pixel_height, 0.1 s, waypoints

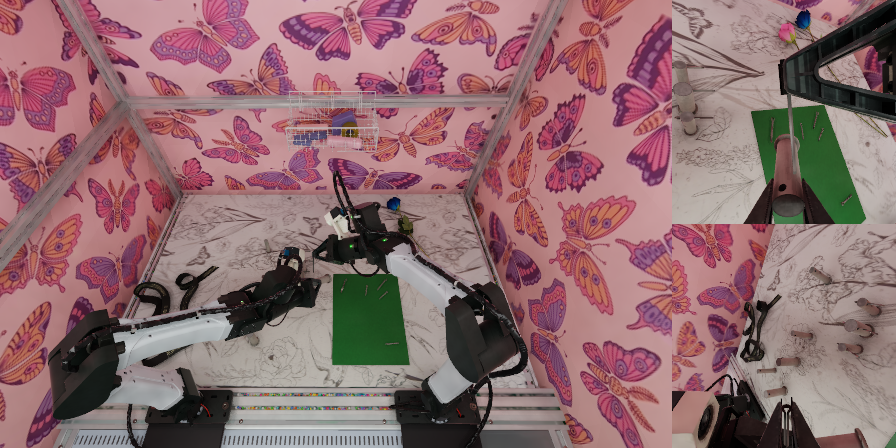R -56 678 449, -83 52 19, 56 76 34, 6. L -59 726 389, 53 56 63, 83 -48 -27, 19. Camera 882, 0 78 63, 100 1 0

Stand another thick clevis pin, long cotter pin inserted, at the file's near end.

R316259187498502497494 L315283156499500500481
